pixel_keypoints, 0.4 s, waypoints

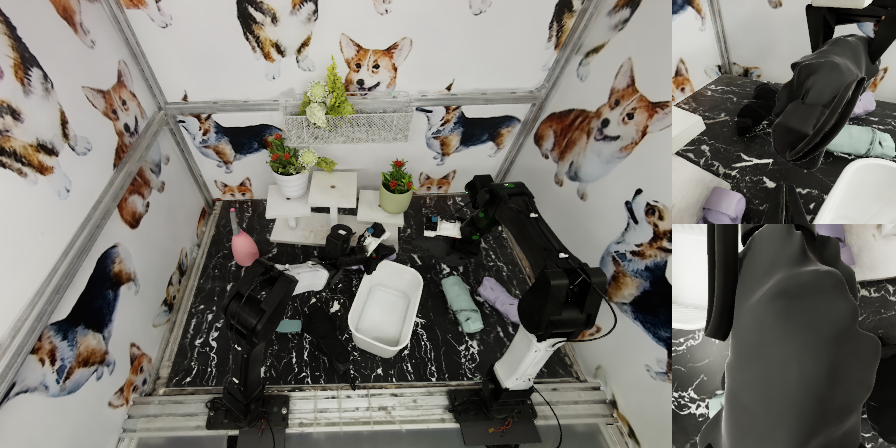R 315 76 834, -30 57 77, 23 -74 63, 48. L 160 80 872, 94 -9 33, 30 70 -65, 0. Camera 885, -2 -64 -76

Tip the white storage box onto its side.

R640505501613554504612528498 L500555416538555451534550454
